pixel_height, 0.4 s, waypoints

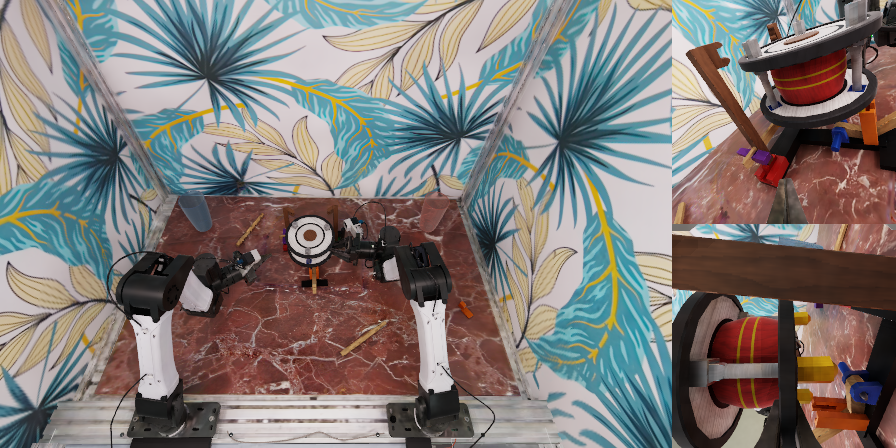R -3 809 553, -100 -1 4, -1 99 12, 9. L -193 818 528, 81 7 58, 51 40 -76, 0. Camera 911, 2 78 63, 100 -2 0

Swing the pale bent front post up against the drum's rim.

R331245111510502501491 L268256092500500500500
